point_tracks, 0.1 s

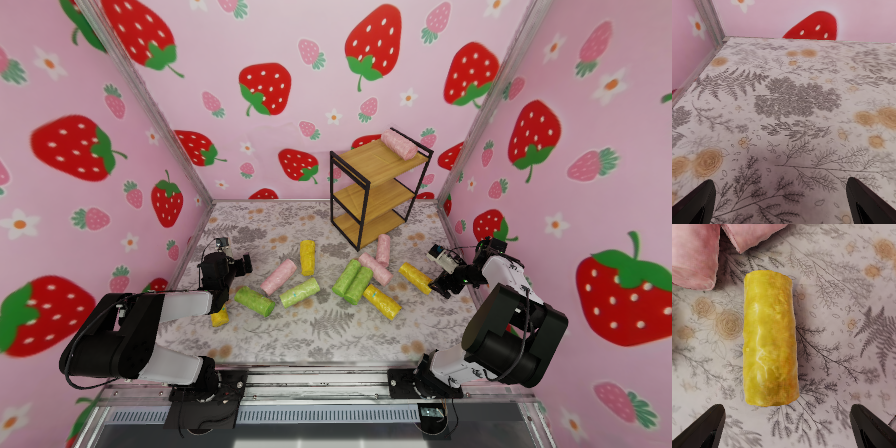R 354 182 760, -28 28 92, 73 -56 40, 85. L -381 124 827, -18 -36 92, 98 -11 15, 94. Camera 799, 0 -64 -77
0: (468.2, 274.6, 0.650)
1: (430.6, 287.4, 0.739)
2: (447.3, 267.3, 0.781)
10: (225.3, 275.6, 0.717)
11: (250.0, 255.2, 0.836)
12: (217.9, 259.2, 0.818)

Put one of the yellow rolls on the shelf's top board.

0: (467.7, 277.6, 0.647)
1: (429.3, 291.3, 0.730)
2: (445.4, 271.4, 0.778)
10: (225.3, 275.5, 0.717)
11: (250.0, 255.1, 0.836)
12: (217.9, 259.2, 0.818)
